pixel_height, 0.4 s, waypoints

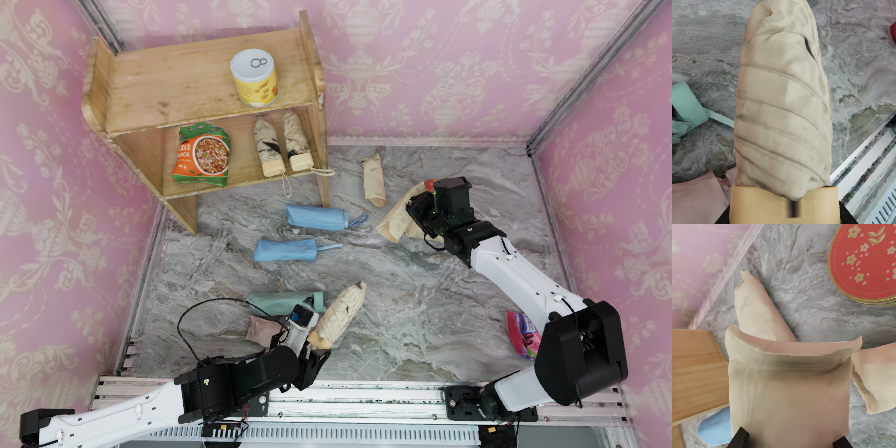R 199 756 412, -25 69 67, 65 64 -42, 36. L -38 761 76, 62 68 38, 75 -38 -54, 50. Camera 894, 0 90 43, 100 0 0

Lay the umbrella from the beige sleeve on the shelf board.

R412177138496476458490 L287309207517453524486
